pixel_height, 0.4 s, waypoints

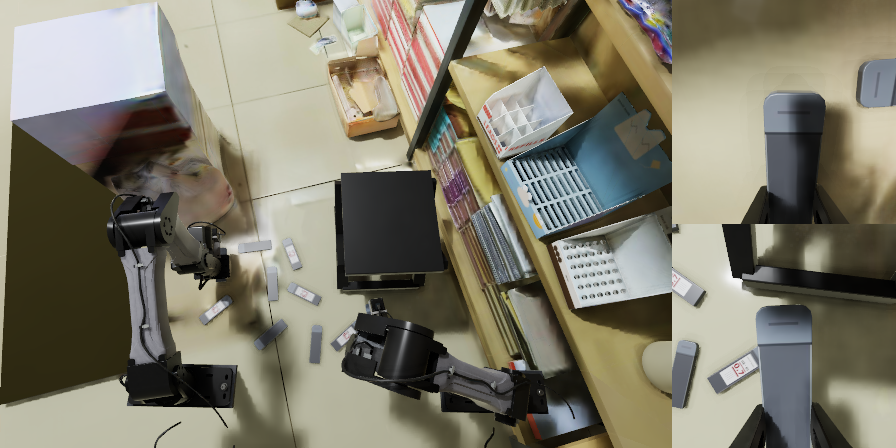R 111 1013 51, -7 90 43, 99 0 17, 31. L -355 1121 239, -2 99 14, 100 1 9, 31. Camera 1158, 0 94 33, 100 0 0

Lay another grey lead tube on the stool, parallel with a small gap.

R379327217508510500469 L220267055499499499469
